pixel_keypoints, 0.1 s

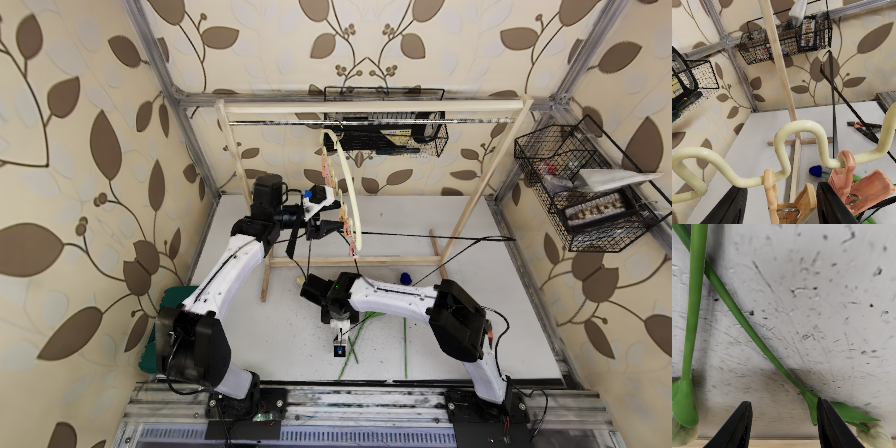R 12 268 891, 0 43 90, -100 -1 1, 46. L 13 -22 738, 97 -5 25, 15 89 -42, 51. Camera 900, 0 -63 -77

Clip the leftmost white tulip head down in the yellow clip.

R504626502514637502495636502 L456489502508503508503470504
